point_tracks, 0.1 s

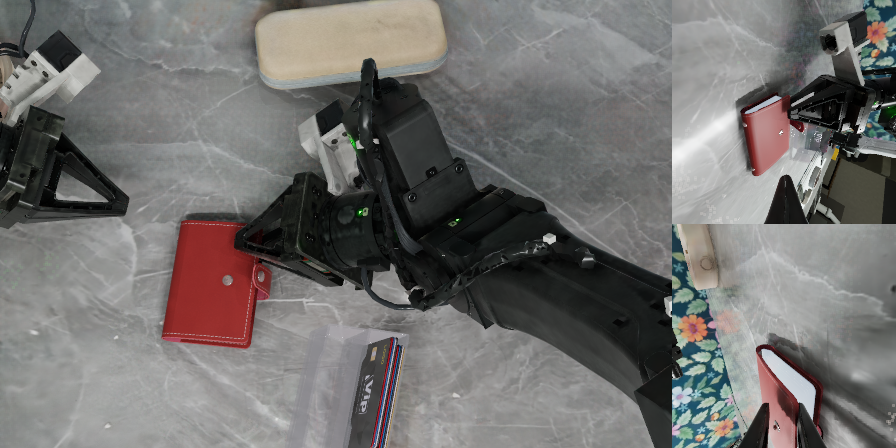R -66 17 761, -81 12 57, 57 36 74, 21. L -179 -18 710, 82 31 48, 55 -22 -80, 0. Camera 752, 0 -35 -94
0: (376.2, 227.3, 0.692)
1: (241.8, 235.0, 0.746)
2: (272.6, 251.7, 0.776)
10: (-45.5, 147.7, 0.653)
11: (114.5, 198.0, 0.702)
12: (105.7, 204.1, 0.718)

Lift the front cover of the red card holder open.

0: (370.5, 218.2, 0.680)
1: (234.3, 225.9, 0.733)
2: (265.0, 242.8, 0.763)
10: (-45.6, 147.7, 0.653)
11: (114.5, 198.0, 0.702)
12: (105.6, 204.1, 0.718)
